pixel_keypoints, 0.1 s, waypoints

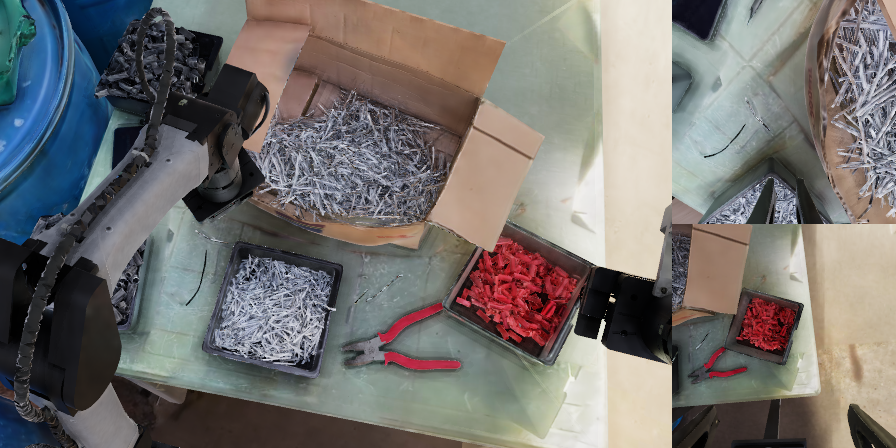R 290 80 596, 11 -6 99, 97 23 -10, 93. L -153 -31 858, -8 26 96, 81 -55 22, 17. Camera 896, 0 -39 -92

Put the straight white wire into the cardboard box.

R853667500738601500857646500 L361447539386480532368505531
